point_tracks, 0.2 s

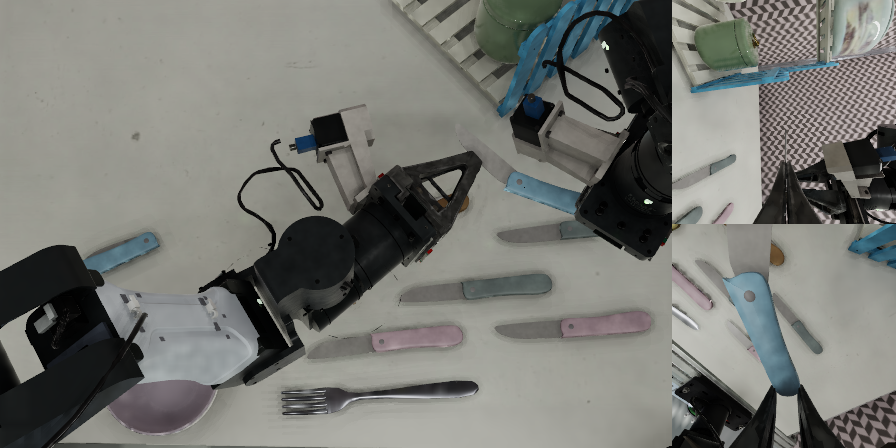R 234 -10 739, -2 23 97, 54 -82 20, 20. L 115 -51 751, 75 -62 22, 8 -24 -97, 1. Camera 853, -1 -32 -95
0: (660.7, 172.6, 0.622)
1: (596.2, 231.1, 0.735)
2: (618.0, 193.9, 0.743)
10: (365.1, 250.8, 0.724)
11: (470.0, 161.6, 0.740)
12: (464.4, 169.1, 0.761)

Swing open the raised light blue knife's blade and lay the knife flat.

0: (651.6, 174.5, 0.625)
1: (591.8, 219.5, 0.741)
2: (606.8, 203.6, 0.744)
10: (381.0, 260.7, 0.732)
11: (467.0, 155.8, 0.750)
12: (462.7, 163.4, 0.769)
